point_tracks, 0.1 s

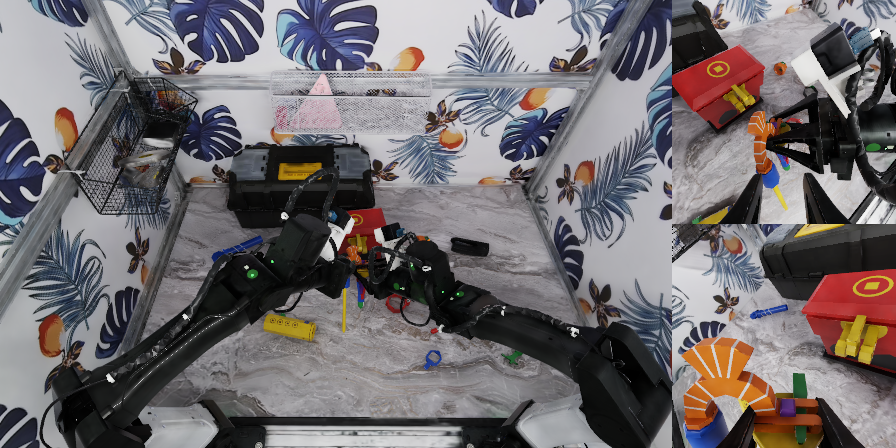R 59 96 823, -71 -18 68, 71 -16 69, 40. L 15 80 724, 54 -1 84, 79 35 -50, 32. Camera 900, 0 -63 -78
0: (408.5, 283.5, 0.741)
1: (353.6, 271.2, 0.802)
2: (371.6, 264.5, 0.844)
10: (306.2, 272.9, 0.622)
11: (354.6, 270.9, 0.711)
12: (333.2, 260.1, 0.737)

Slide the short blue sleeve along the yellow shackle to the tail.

0: (393.3, 296.2, 0.747)
1: (354.6, 293.3, 0.842)
2: (360.8, 288.6, 0.852)
10: (290.2, 253.1, 0.602)
11: (339.3, 250.1, 0.695)
12: (316.3, 241.5, 0.719)
